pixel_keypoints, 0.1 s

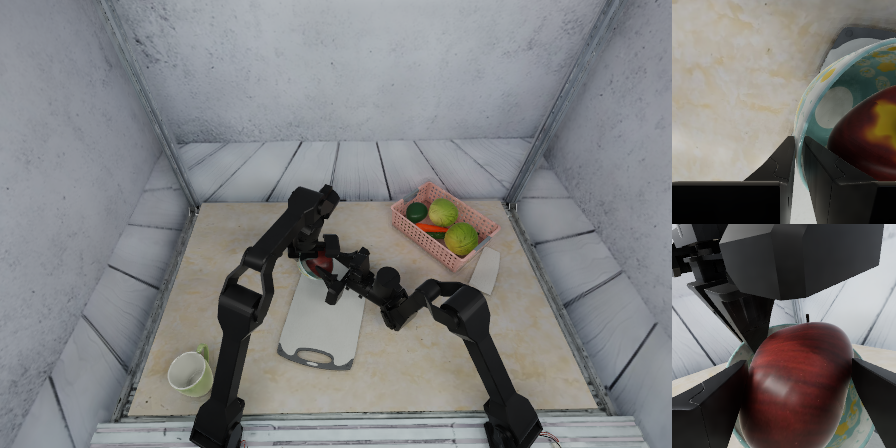R -28 103 928, -84 -47 27, 52 -53 67, 62. L -101 94 922, -24 55 80, 96 3 27, 3. Camera 888, -1 -66 -75

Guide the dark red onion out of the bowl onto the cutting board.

R530597478485575488500551482 L457513506452547505447547507
